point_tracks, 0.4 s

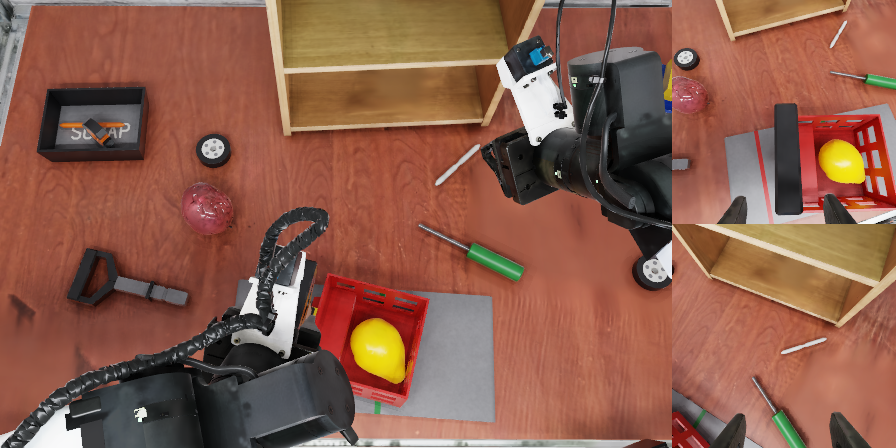R 192 -87 688, -27 -25 93, 91 -39 16, 50. L -51 96 626, 20 -34 92, 96 25 -12, 45. Camera 855, 0 -37 -93
0: (579.4, 162.4, 0.577)
1: (482.4, 156.6, 0.682)
2: (537.5, 132.9, 0.693)
10: (245.2, 390.7, 0.516)
11: (316.5, 328.9, 0.622)
12: (254.5, 311.5, 0.630)

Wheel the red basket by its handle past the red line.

0: (579.4, 162.3, 0.576)
1: (482.1, 156.6, 0.682)
2: (537.7, 132.6, 0.693)
10: (245.4, 389.7, 0.515)
11: (316.4, 325.2, 0.620)
12: (254.8, 308.6, 0.628)
